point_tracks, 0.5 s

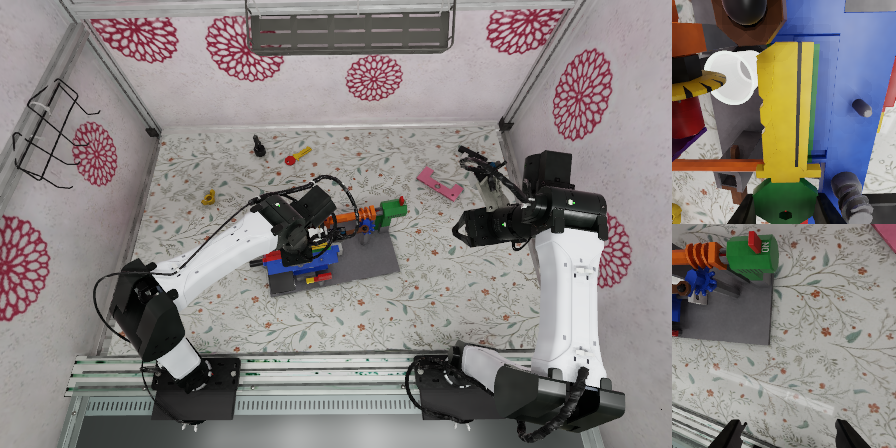R 267 8 699, -29 9 95, 94 -14 30, 48. L -92 57 830, -3 23 97, 19 96 -22, 33. Camera 905, -2 -44 -90
0: (514.7, 222.6, 0.585)
1: (454.2, 230.3, 0.689)
2: (482.0, 225.6, 0.709)
10: (292.7, 238.0, 0.713)
11: (299.2, 258.5, 0.824)
12: (295.6, 236.9, 0.836)

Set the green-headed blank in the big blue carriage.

0: (514.8, 222.6, 0.585)
1: (454.0, 230.3, 0.689)
2: (482.2, 225.5, 0.710)
10: (292.3, 237.0, 0.714)
11: (297.5, 249.8, 0.830)
12: (296.1, 241.7, 0.834)
